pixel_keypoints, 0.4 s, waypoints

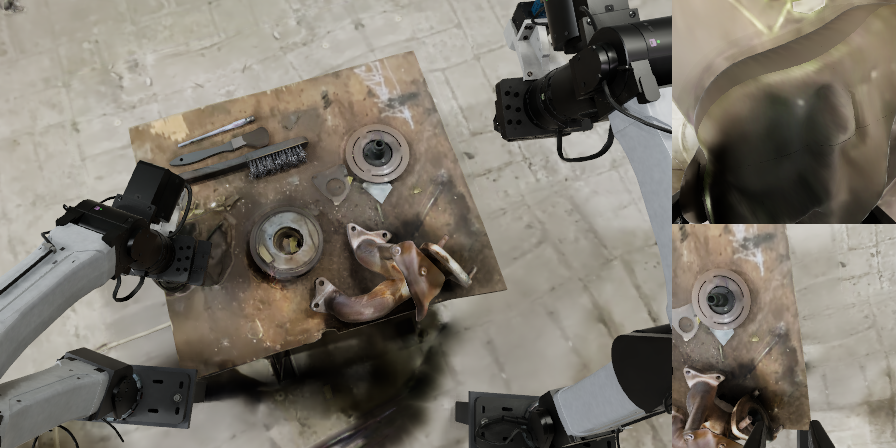R 218 -128 667, -14 2 99, 98 -11 14, 26. L -252 61 830, 0 21 98, 99 13 -3, 89. Camera 844, 1 -29 -96

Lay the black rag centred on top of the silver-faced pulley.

R726310500658350500688345499 L314540502372565501309553502
